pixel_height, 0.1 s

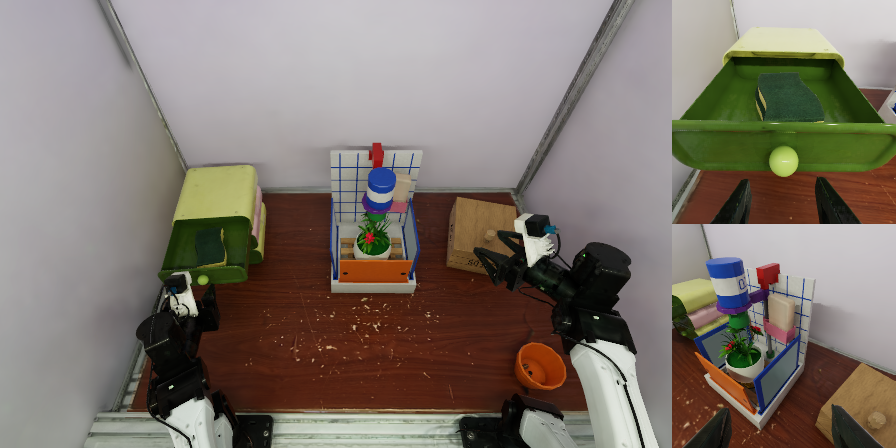R 311 577 414, -57 22 80, 82 1 58, 68. L -313 689 371, -9 26 96, 100 -2 10, 45. Camera 883, -1 78 63, 100 1 0

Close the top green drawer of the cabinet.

R492244307500500500500 L200281199504500504499
